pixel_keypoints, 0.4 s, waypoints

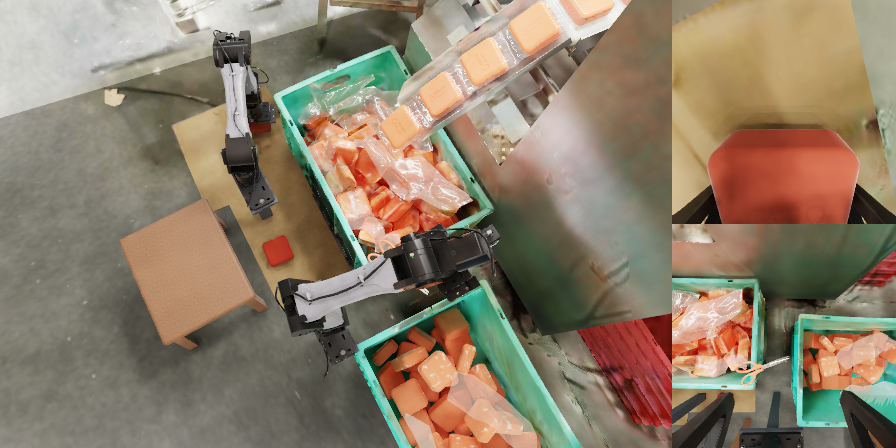R 240 76 1029, 43 4 90, 47 84 -26, 92. L -279 -373 1811, -1 13 99, 100 -9 2, 87. Camera 1662, 0 -28 -96

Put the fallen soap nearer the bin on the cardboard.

R602558500 L418333498432351498413353498
